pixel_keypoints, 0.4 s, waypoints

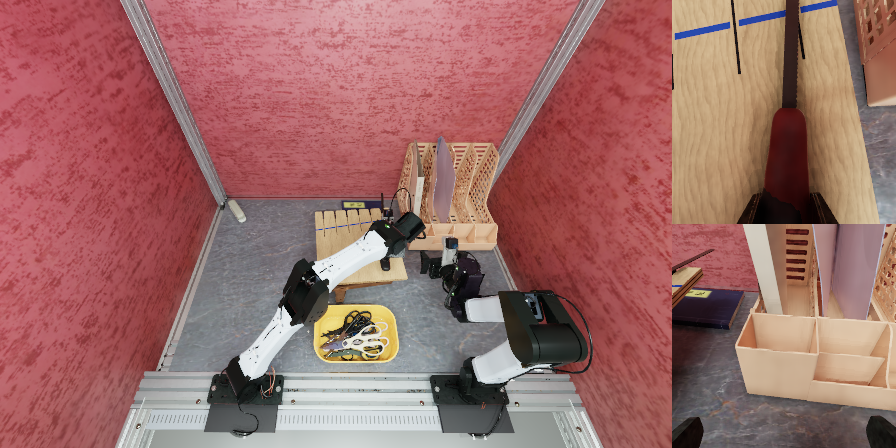R 339 95 922, -11 -56 82, 99 -10 6, 92. L 160 76 906, 5 10 99, 100 2 -5, 29. Camera 885, 0 -63 -77

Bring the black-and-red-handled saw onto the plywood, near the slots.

R615580500 L552535500548535501541535499
